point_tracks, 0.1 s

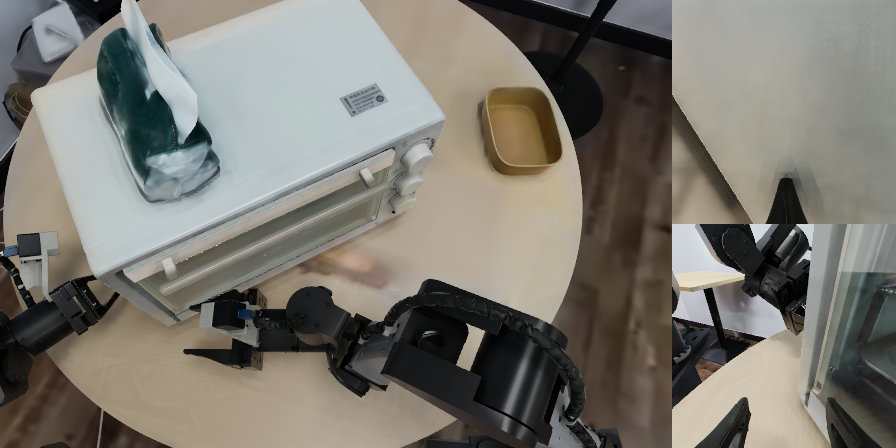R -190 144 644, -100 1 8, 2 -92 38, 55. L -296 72 664, 71 -51 48, 49 -12 -86, 0. Camera 730, 2 -40 -92
0: (283.7, 330.3, 0.634)
1: (192.9, 358.4, 0.629)
2: (200.2, 302.7, 0.658)
10: (39.0, 328.4, 0.607)
11: (126.3, 275.3, 0.655)
12: (124.7, 275.6, 0.673)

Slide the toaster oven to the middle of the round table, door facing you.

0: (282.9, 322.9, 0.632)
1: (190.5, 346.2, 0.627)
2: (200.2, 290.4, 0.655)
10: (41.3, 323.4, 0.607)
11: (129.2, 271.8, 0.654)
12: (127.6, 271.7, 0.671)
